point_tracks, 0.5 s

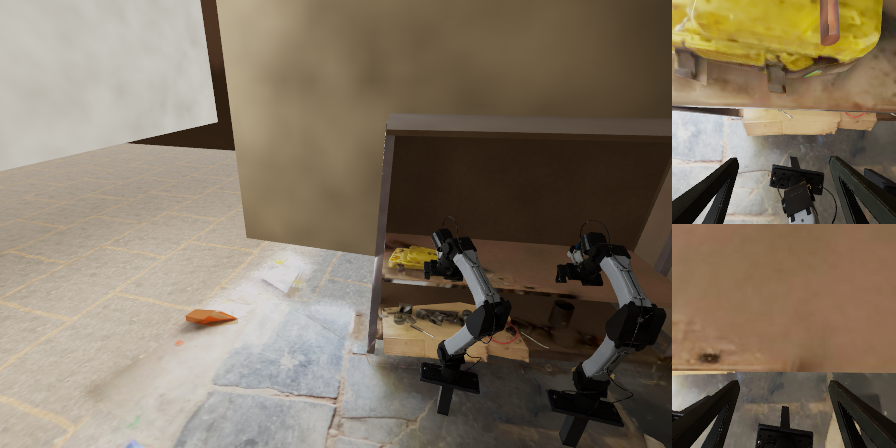R 904 221 1268, 8 53 84, 99 8 -15, 92. L 406 213 1291, 5 57 82, 99 6 -11, 92. Camera 1232, 0 -91 -42
0: (588.6, 268.4, 1.167)
1: (555.2, 279.9, 1.276)
2: (587.0, 283.1, 1.260)
10: (446.5, 263.9, 1.193)
11: (454.4, 279.6, 1.285)
12: (425.0, 277.3, 1.297)

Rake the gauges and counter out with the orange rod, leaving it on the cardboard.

0: (571.3, 263.1, 1.186)
1: (539.7, 272.2, 1.299)
2: (567.9, 274.6, 1.288)
10: (440.5, 265.0, 1.186)
11: (445.2, 279.1, 1.288)
12: (417.0, 279.8, 1.281)
